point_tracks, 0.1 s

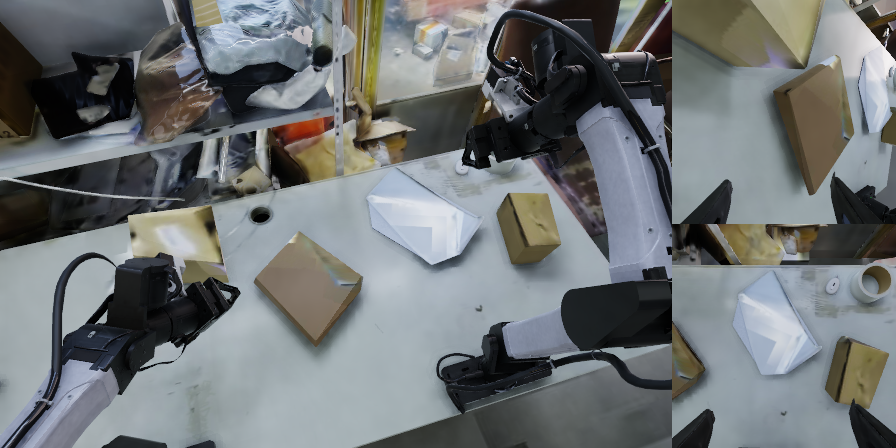R 262 -118 669, -15 14 98, 95 -24 18, 92. L -206 143 717, 39 -4 92, 71 -62 -33, 68. Camera 798, 0 -56 -83
0: (539.6, 126.0, 0.551)
1: (462.8, 160.0, 0.659)
2: (521.9, 146.3, 0.679)
10: (169.6, 321.9, 0.607)
11: (236.7, 290.3, 0.703)
12: (206.4, 317.4, 0.731)

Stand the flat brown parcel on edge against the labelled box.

10: (198.0, 343.1, 0.636)
11: (261.6, 305.1, 0.721)
12: (241.0, 335.8, 0.756)
